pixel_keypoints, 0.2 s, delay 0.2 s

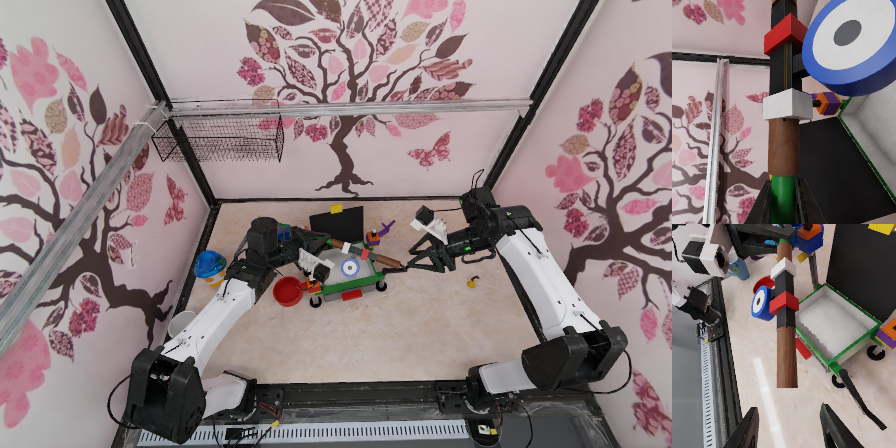R 194 82 704, -78 35 51, 29 -52 80, 47. L -31 43 762, 80 -24 54, -16 79 59, 15. Camera 888, -1 -64 -77

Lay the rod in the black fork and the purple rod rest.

R613536514564570520568540521 L448544501488528495490520507
